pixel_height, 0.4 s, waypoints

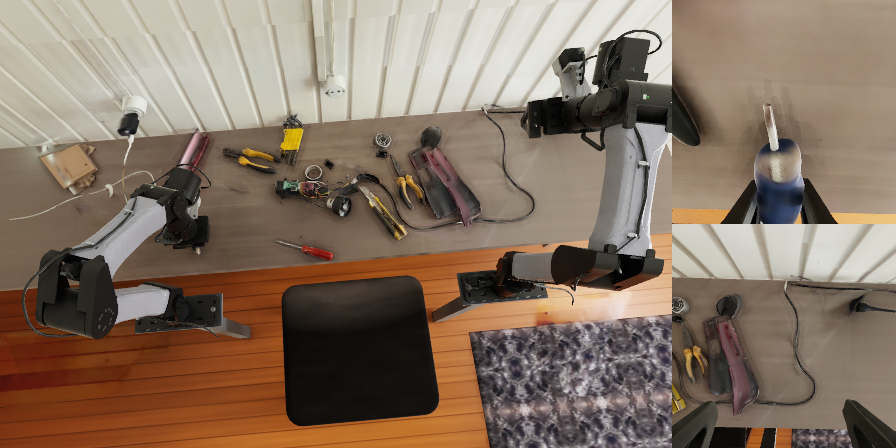R 417 709 463, -5 88 48, 99 0 11, 92. L -361 982 287, -1 100 -6, 100 2 9, 29. Camera 1011, -1 95 32, 100 1 0

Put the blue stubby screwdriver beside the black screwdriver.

R548119302 L199240021505501499471
